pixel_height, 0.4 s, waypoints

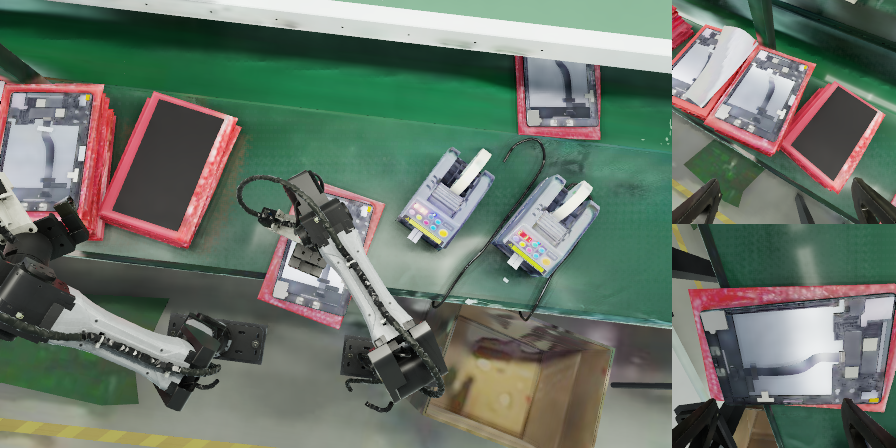R -46 1097 144, -17 98 -3, 36 9 93, 89. L -451 835 155, -27 71 66, 92 0 39, 93. Camera 1219, 0 99 17, 100 0 0

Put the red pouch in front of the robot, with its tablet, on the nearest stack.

R311292104560505460473 L040215384500500500500
